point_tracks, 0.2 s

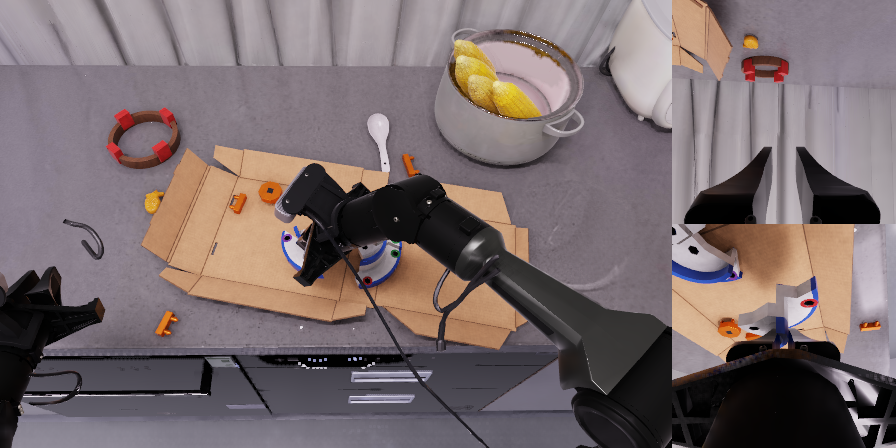R -40 24 669, -53 19 83, -48 74 -48, 8. L -350 68 553, -19 -56 80, -98 18 -11, 17. Camera 711, 0 -52 -85
0: (355.0, 224.7, 0.570)
1: (313.0, 233.3, 0.675)
2: (303.2, 247.9, 0.662)
10: (3.2, 362.2, 0.456)
11: (25.8, 284.1, 0.551)
12: (58.3, 278.2, 0.554)

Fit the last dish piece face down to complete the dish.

0: (383.2, 233.5, 0.571)
1: (323.8, 236.9, 0.665)
2: (317.8, 248.0, 0.655)
10: (3.4, 362.3, 0.456)
11: (26.3, 284.0, 0.551)
12: (57.9, 278.3, 0.555)
